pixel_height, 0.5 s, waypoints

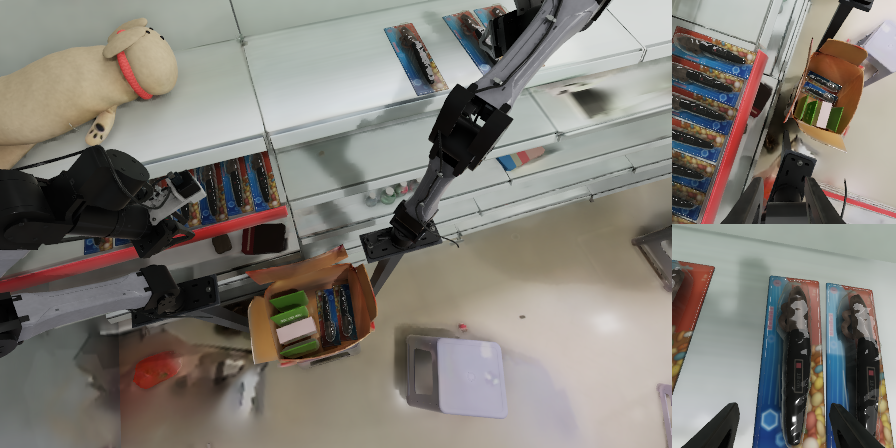R 337 449 609, -17 71 68, 92 -12 36, 65. L -284 545 219, 35 90 25, 58 0 -81, 30. Camera 816, 0 92 39, 100 0 0

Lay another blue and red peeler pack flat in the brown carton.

R508030374504505503501 L184228271500500500499
